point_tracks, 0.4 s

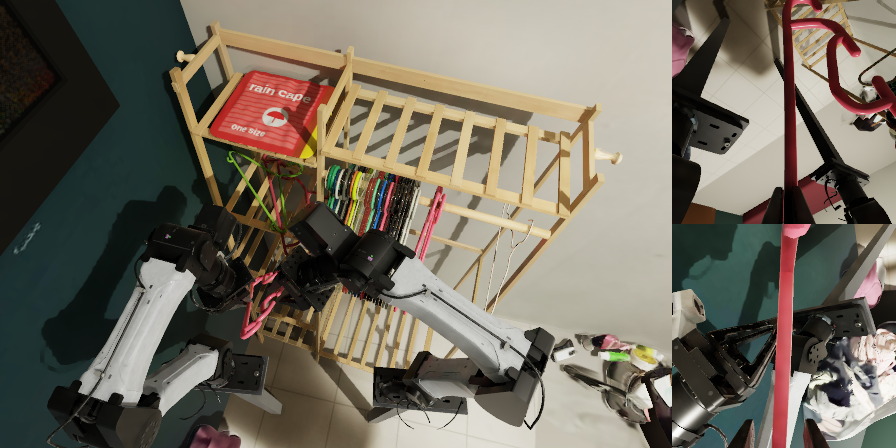R -104 124 665, -68 39 62, 61 77 19, 31. L -184 156 752, 28 52 81, 79 -60 11, 7. Camera 921, 1 -51 -86
0: (322.6, 271.5, 0.591)
1: (269.9, 281.6, 0.660)
2: (287.9, 302.4, 0.670)
10: (214.6, 276.3, 0.655)
11: (251.9, 295.7, 0.754)
12: (240.9, 304.0, 0.751)

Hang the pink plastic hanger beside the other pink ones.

0: (322.5, 272.2, 0.592)
1: (269.9, 281.0, 0.661)
2: (286.4, 302.2, 0.669)
10: (214.6, 276.2, 0.655)
11: (250.4, 296.8, 0.753)
12: (242.4, 302.8, 0.751)
